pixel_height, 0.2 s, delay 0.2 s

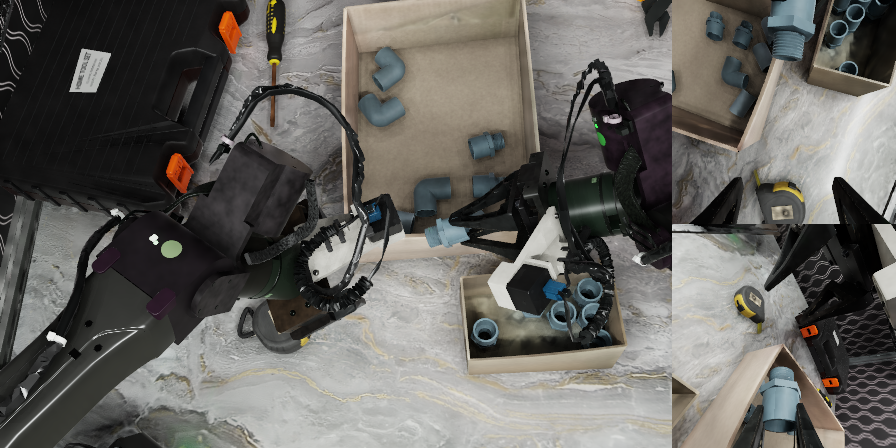R 24 704 266, -92 40 3, -32 -80 51, 22. L -104 715 228, 43 88 20, 33 5 -94, 69. Camera 868, -14 92 36, 99 15 0

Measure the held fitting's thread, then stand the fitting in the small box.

R453278147456482442489 L266312101502468495526
